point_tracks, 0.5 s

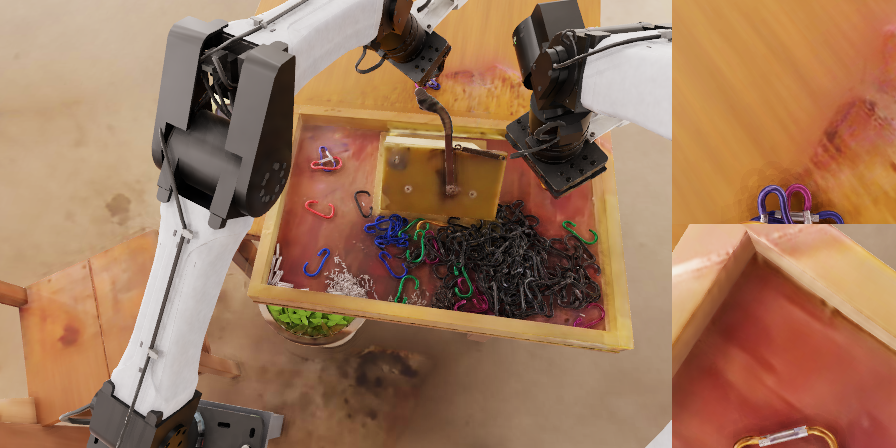R 290 -75 586, 38 23 90, 44 81 -39, 61. L 141 -253 676, 49 -2 87, 65 67 -35, 46. Camera 558, -8 -40 -91
0: (557.5, 130.8, 0.478)
1: (531.9, 146.3, 0.602)
2: (569.3, 191.6, 0.570)
10: (398.1, 34.5, 0.571)
11: (441.5, 73.9, 0.664)
12: (410.9, 50.9, 0.687)

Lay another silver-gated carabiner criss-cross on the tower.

0: (556.8, 131.7, 0.480)
1: (531.5, 146.8, 0.604)
2: (569.2, 192.4, 0.572)
10: (398.2, 38.0, 0.574)
11: (440.8, 77.4, 0.668)
12: (411.0, 55.0, 0.690)
